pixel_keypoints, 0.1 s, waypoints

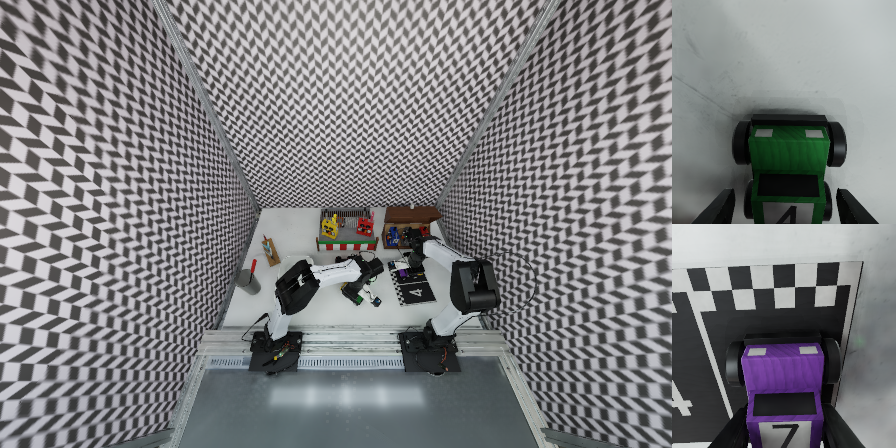R 354 222 911, 6 61 79, -11 -79 61, 42. L 85 307 849, 0 62 78, -64 60 -48, 63. Camera 896, -1 -63 -77

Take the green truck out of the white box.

R579552502576582493570559508 L521586501512614496524590505
